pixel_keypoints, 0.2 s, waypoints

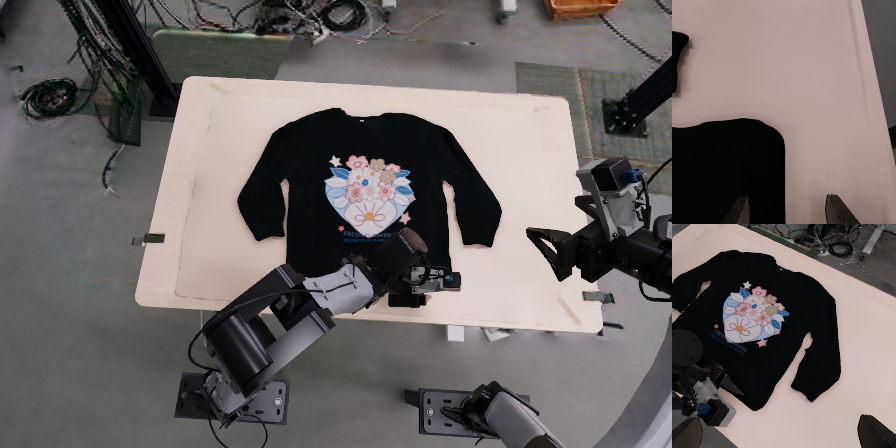R 313 -8 575, -41 -38 83, 85 -48 20, 91. L 188 128 855, 68 22 70, -6 97 -24, 45. Camera 880, 1 -34 -94

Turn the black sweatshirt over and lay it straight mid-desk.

R810549500691522499751463501 L555574421592617426593551431
